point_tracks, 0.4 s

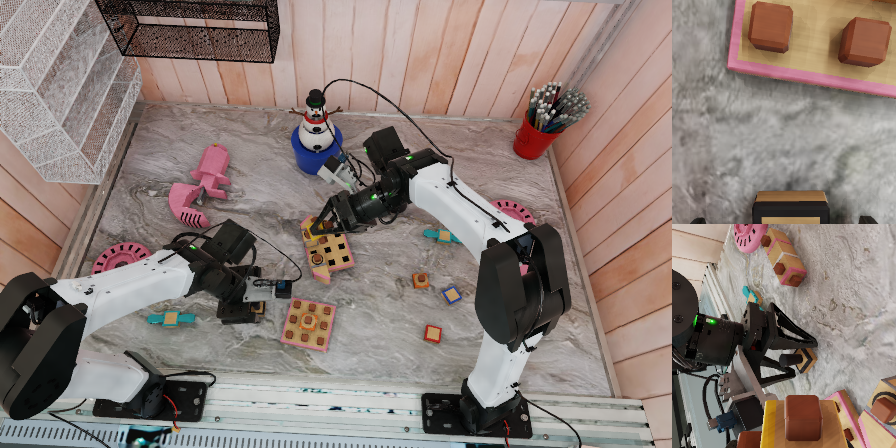R -26 10 782, -82 43 37, 43 4 90, 42. L -164 168 860, 33 46 82, -3 88 -48, 65. Camera 853, 2 -50 -86
0: (376.7, 200.2, 0.737)
1: (314.4, 228.5, 0.754)
2: (329.5, 229.6, 0.810)
10: (225.4, 284.9, 0.761)
11: (254.7, 324.9, 0.839)
12: (259.5, 285.2, 0.880)

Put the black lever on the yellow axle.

0: (376.7, 200.2, 0.737)
1: (316.0, 228.7, 0.759)
2: (328.1, 229.5, 0.804)
10: (225.5, 285.5, 0.762)
11: (254.2, 325.4, 0.840)
12: (258.7, 287.8, 0.881)
